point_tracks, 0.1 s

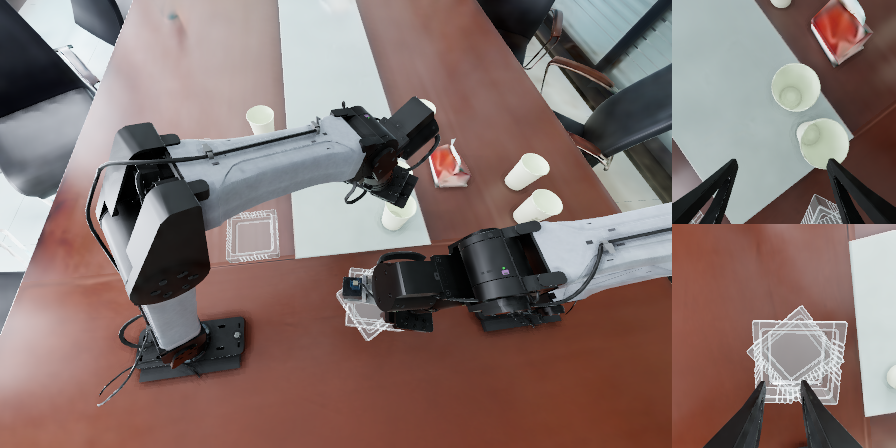R 93 150 489, -32 42 85, 8 -88 46, 38. L 92 -86 565, 20 3 98, 88 43 -19, 94. Camera 597, 6 -44 -89
0: (425.2, 291.4, 0.387)
1: (386.1, 320.4, 0.475)
2: (385.7, 288.6, 0.502)
10: (376.0, 171.6, 0.448)
11: (403.1, 195.2, 0.554)
12: (355.1, 174.0, 0.576)

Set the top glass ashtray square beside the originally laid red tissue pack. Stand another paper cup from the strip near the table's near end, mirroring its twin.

0: (424.0, 303.6, 0.375)
1: (384.1, 328.7, 0.466)
2: (384.5, 296.0, 0.491)
10: (394.7, 176.2, 0.445)
11: (415.4, 199.1, 0.555)
12: (366.2, 177.9, 0.572)
